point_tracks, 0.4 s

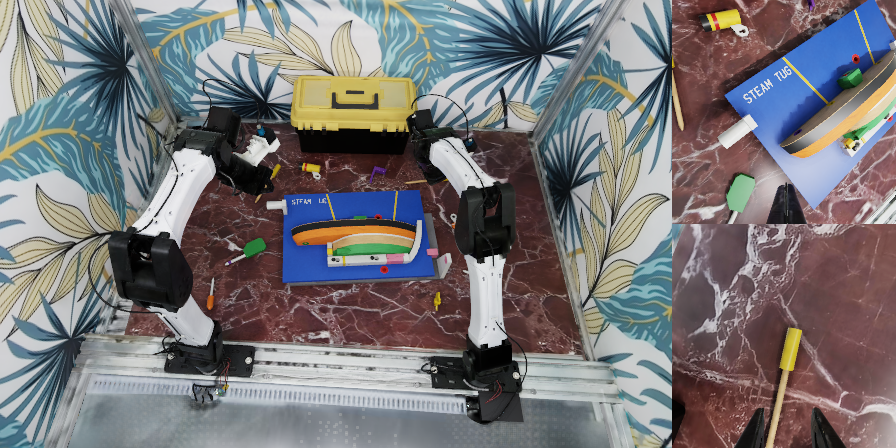R 283 -147 1126, 38 13 92, 36 89 -27, 29. L -154 -84 940, 48 24 84, 78 32 -53, 0. Camera 979, 1 -50 -87
0: (430.6, 159.4, 1.016)
1: (434.0, 163.7, 1.133)
2: (441.5, 178.8, 1.119)
10: (233.8, 169.5, 0.838)
11: (272.6, 189.0, 0.934)
12: (266.6, 186.6, 0.945)

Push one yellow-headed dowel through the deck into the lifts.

0: (428.7, 157.6, 1.034)
1: (439.0, 164.5, 1.144)
2: (444.0, 179.5, 1.127)
10: (207.2, 184.6, 0.792)
11: (241.9, 194.4, 0.904)
12: (233.9, 194.8, 0.910)
